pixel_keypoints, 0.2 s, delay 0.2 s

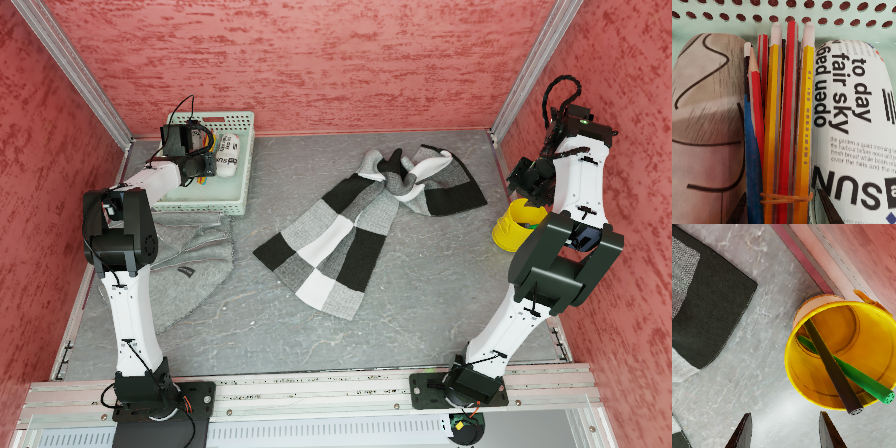R 418 -61 843, 4 34 94, 78 57 -24, 39. L -372 -175 1056, -1 -22 97, 100 -2 1, 36. Camera 868, 0 -51 -86

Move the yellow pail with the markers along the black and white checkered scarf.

R701423562665465541688475547 L355413500380408500363409500
